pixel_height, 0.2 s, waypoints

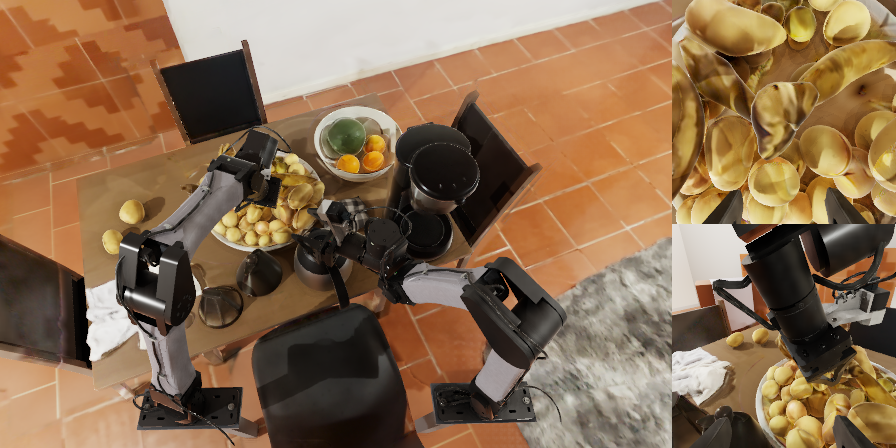R -65 729 428, -89 2 45, 45 1 89, 65. L -181 803 559, -5 89 46, 98 12 -14, 52. Camera 934, 0 86 51, 100 0 0

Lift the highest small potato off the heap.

R305225204500500500499 L260198113497499501499
